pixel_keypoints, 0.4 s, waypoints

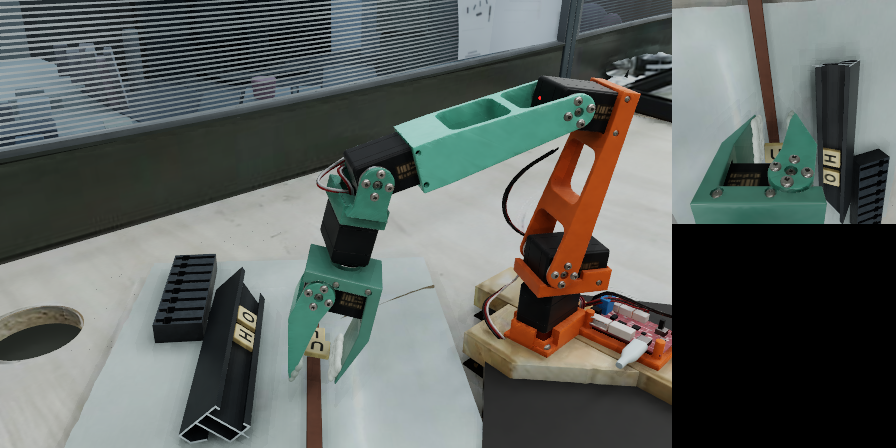R -19 85 414, -24 89 39, -97 -24 -4, 16. Camera 298, -1 -91 -42

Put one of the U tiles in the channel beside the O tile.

R534418532478658518450636528
